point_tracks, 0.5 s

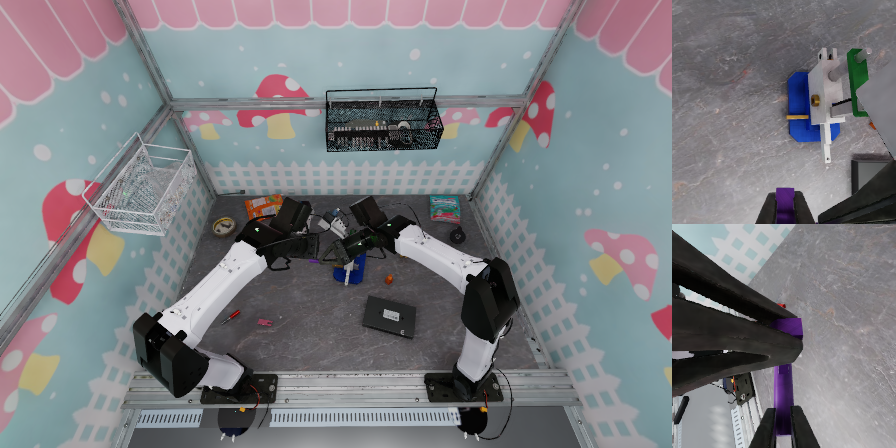R -35 101 775, -84 44 32, 29 -12 95, 11. L -72 64 776, 28 13 95, 96 6 -29, 10. Camera 876, 0 -63 -78
0: (360.5, 242.1, 0.736)
1: (321.5, 261.3, 0.760)
2: (325.3, 258.6, 0.789)
10: (292.0, 244.2, 0.662)
11: (315.5, 247.0, 0.772)
12: (305.6, 246.2, 0.781)

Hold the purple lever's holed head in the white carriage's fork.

0: (360.8, 241.1, 0.737)
1: (322.5, 259.7, 0.765)
2: (324.8, 257.9, 0.784)
10: (287.0, 243.8, 0.638)
11: (313.9, 246.7, 0.746)
12: (300.2, 245.6, 0.758)
